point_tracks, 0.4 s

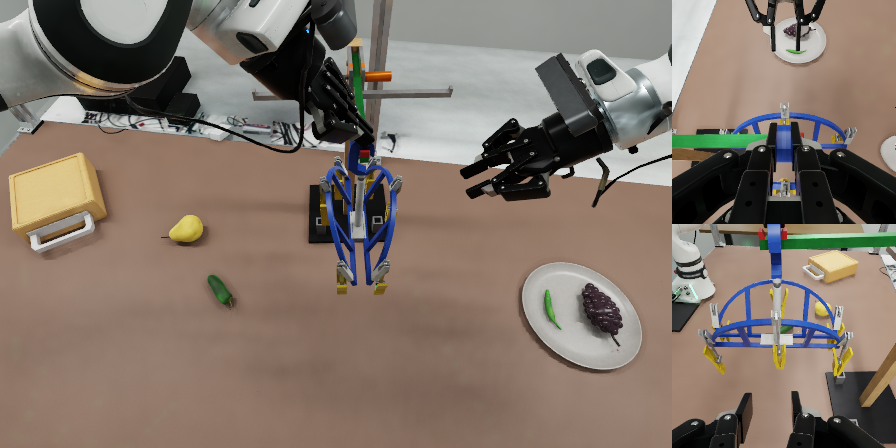R 209 -65 558, -77 38 52, -2 -82 57, 37. L 35 -119 479, 64 42 64, 2 83 -56, 14. Camera 839, 0 -57 -82
0: (556.6, 142.9, 0.496)
1: (476.7, 196.2, 0.542)
2: (467.9, 168.2, 0.574)
10: (298.5, 70.4, 0.401)
11: (363.4, 142.9, 0.469)
12: (361.9, 125.2, 0.488)

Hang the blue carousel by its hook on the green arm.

0: (556.5, 142.8, 0.496)
1: (476.5, 196.2, 0.542)
2: (467.8, 168.2, 0.574)
10: (296.9, 71.6, 0.399)
11: (362.3, 140.5, 0.470)
12: (361.4, 129.9, 0.482)
